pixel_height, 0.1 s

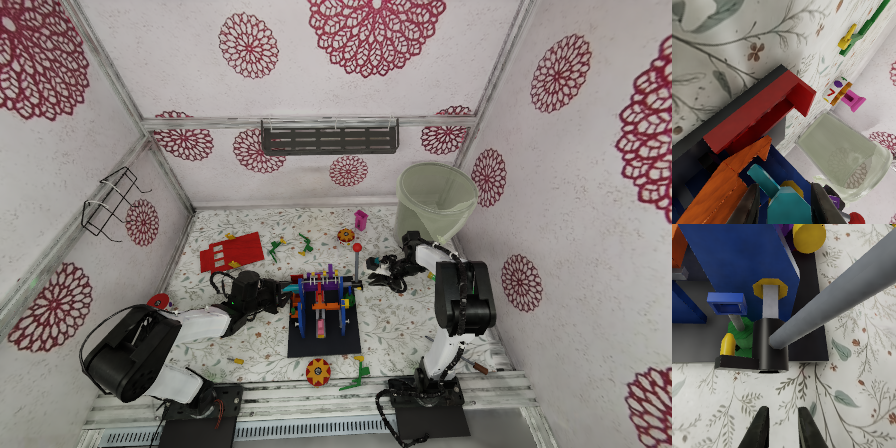R 127 802 442, -73 69 2, -4 -8 100, 20. L -153 805 413, 61 53 59, -5 -72 69, 32. Camera 884, 0 76 65, 100 0 0

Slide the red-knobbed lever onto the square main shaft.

R371283079491494507499 L289288078500500500501
